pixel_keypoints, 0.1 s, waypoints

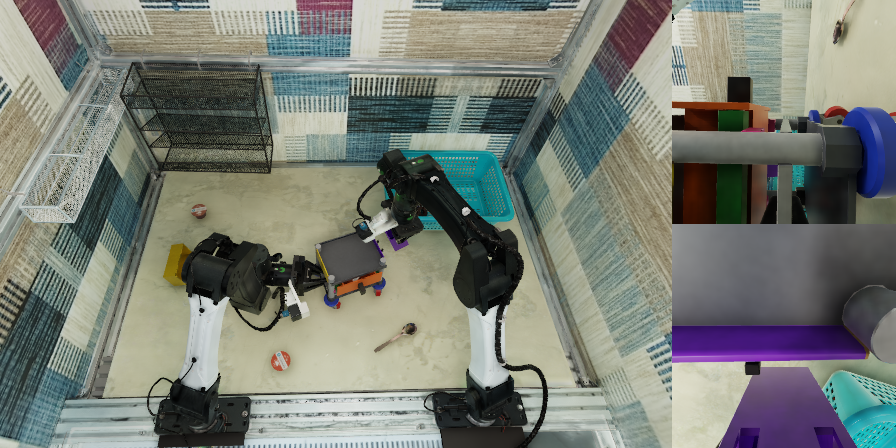R 153 24 1016, -3 53 85, -37 -79 48, 42. L -18 135 1008, 100 6 -2, -2 58 81, 6. Camera 982, 1 -57 -82

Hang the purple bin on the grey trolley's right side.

R568480503565535501556511497 L445576500493583497493577503
